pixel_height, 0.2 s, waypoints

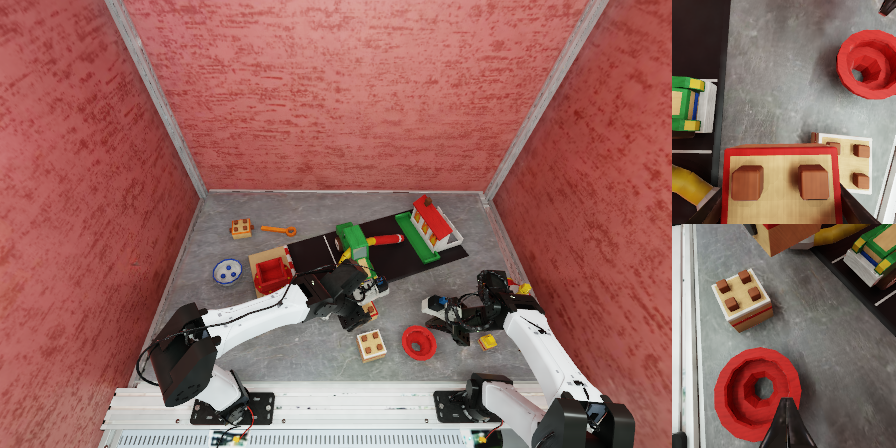R 256 780 293, -69 71 15, 22 0 97, 0. L 76 765 328, 51 83 21, 37 0 -93, 63. Camera 886, 1 78 63, 100 -1 0

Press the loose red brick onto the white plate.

R430325106500500500500 L367318127502505497459
